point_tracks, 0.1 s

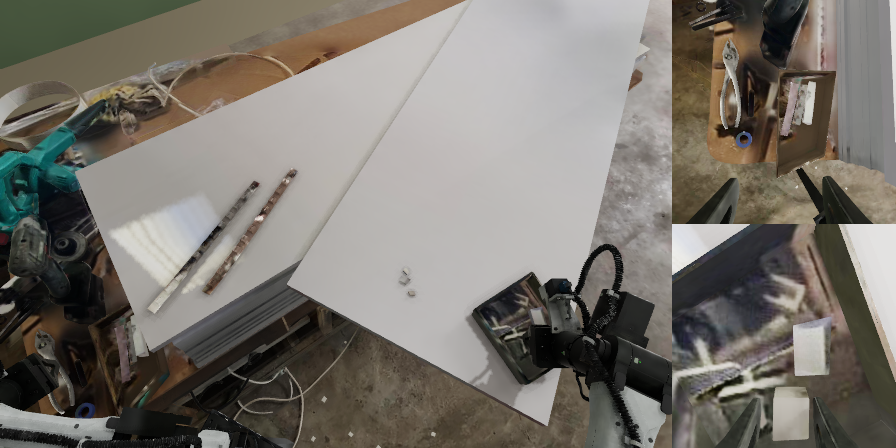R 382 217 714, -1 13 99, 100 1 1, 38. L -520 265 652, -20 4 98, 81 -55 19, 59. Camera 970, 0 -50 -86
0: (578.8, 352.1, 0.595)
1: (522.7, 338.7, 0.714)
2: (553.1, 338.9, 0.714)
10: (-13.3, 407.7, 0.534)
11: (57.2, 363.2, 0.659)
12: (13.1, 391.7, 0.644)

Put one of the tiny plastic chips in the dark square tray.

0: (589.0, 349.4, 0.558)
1: (529.1, 335.8, 0.677)
2: (558.4, 335.7, 0.678)
10: (-13.7, 407.7, 0.534)
11: (56.9, 363.2, 0.659)
12: (12.8, 391.6, 0.644)
